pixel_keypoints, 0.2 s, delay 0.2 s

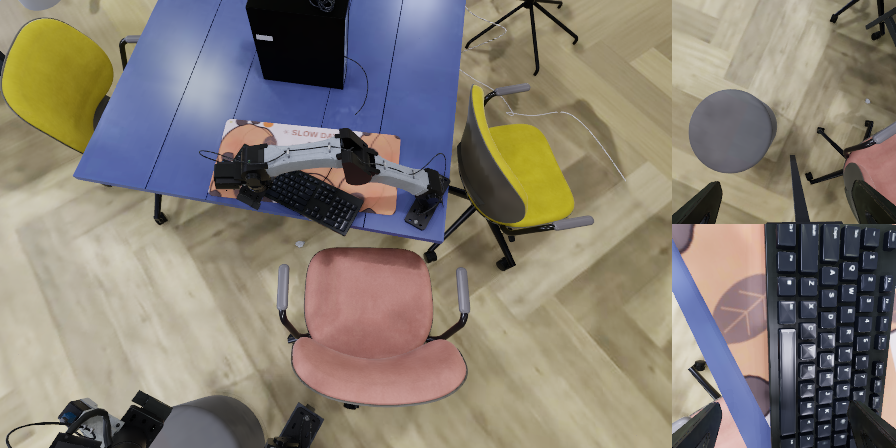R -231 -114 1121, -14 2 99, 46 -88 9, 89. L -380 372 692, -40 8 91, 53 -79 30, 92. Camera 1074, 0 -34 -94

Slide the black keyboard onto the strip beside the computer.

R421433495415460497431418494 L291842500319754500277839500
